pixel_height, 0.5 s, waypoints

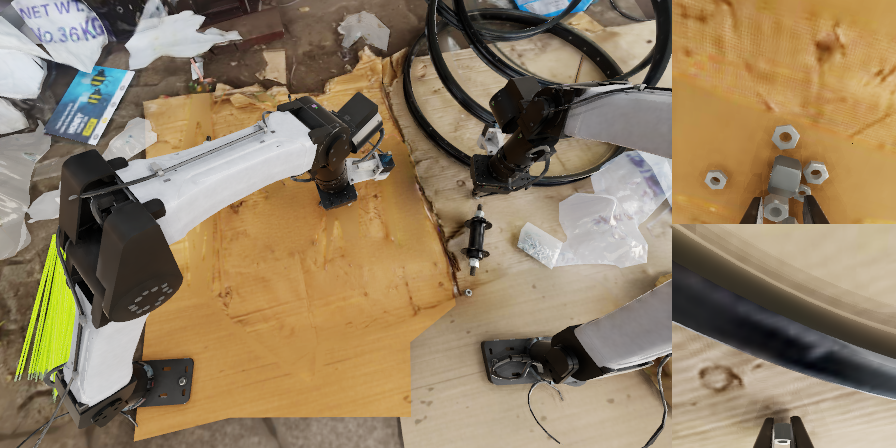R 315 533 273, 0 100 -2, 99 0 -10, 11. L 8 527 262, 13 98 12, 29 7 -95, 24. Camera 547, 1 94 35, 100 -1 0

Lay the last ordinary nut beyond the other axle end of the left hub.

R478193011501500501489 L338194018500499500499
